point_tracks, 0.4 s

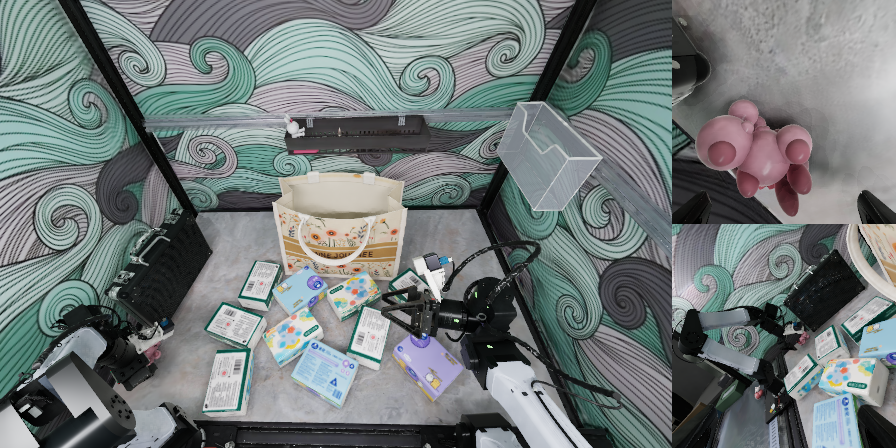R 104 162 576, -98 -11 15, 16 -2 99, 93. L -505 352 736, -14 55 83, 72 63 -29, 93. Camera 802, -4 -68 -73
0: (449.8, 314.1, 0.557)
1: (388.3, 313.7, 0.520)
2: (387.1, 297.1, 0.632)
10: (116.9, 352.9, 0.637)
11: (151.6, 378.2, 0.719)
12: (128.5, 344.6, 0.752)

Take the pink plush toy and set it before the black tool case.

0: (449.7, 314.1, 0.557)
1: (388.2, 313.6, 0.520)
2: (387.1, 296.9, 0.632)
10: (118.9, 355.7, 0.637)
11: (154.1, 382.6, 0.715)
12: (132.4, 348.3, 0.753)
